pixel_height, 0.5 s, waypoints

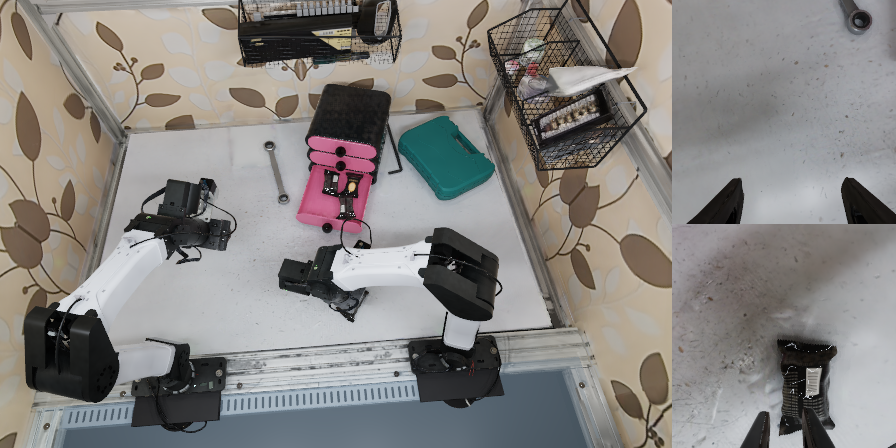R 9 907 344, 17 94 30, 86 1 -52, 19. L -299 840 467, 9 88 47, 98 0 -19, 64. Camera 969, -1 87 50, 100 1 0

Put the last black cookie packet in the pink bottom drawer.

R347293054499500499539 L213232128500500501501
